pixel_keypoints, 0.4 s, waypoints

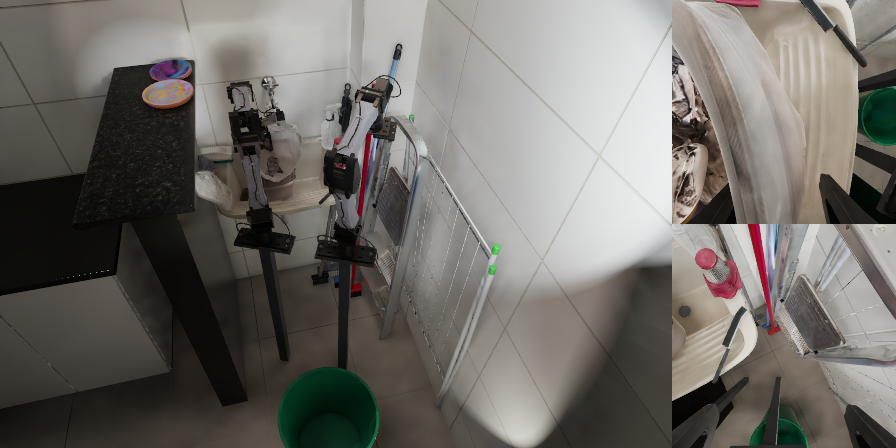R 134 -297 1513, 11 27 96, 98 14 -15, 92. L -257 -305 1692, 44 61 67, 28 61 -74, 56. Camera 1199, 0 -69 -72

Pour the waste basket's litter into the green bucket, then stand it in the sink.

L416346501435388504432376499
